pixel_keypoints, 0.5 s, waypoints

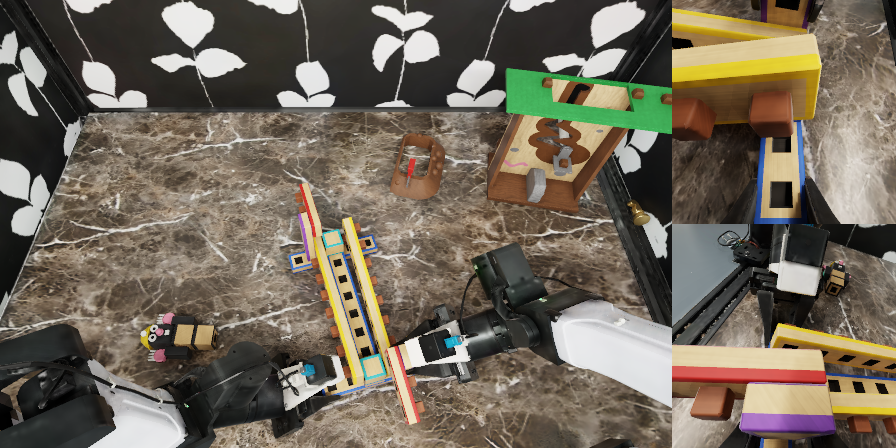R 95 192 619, -87 38 32, -25 -89 38, 31. L -12 250 666, 81 9 58, 27 82 -51, 31. Camera 712, -1 -53 -85

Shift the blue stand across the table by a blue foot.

R651659498576735493561662504 L420762501493756515489737491
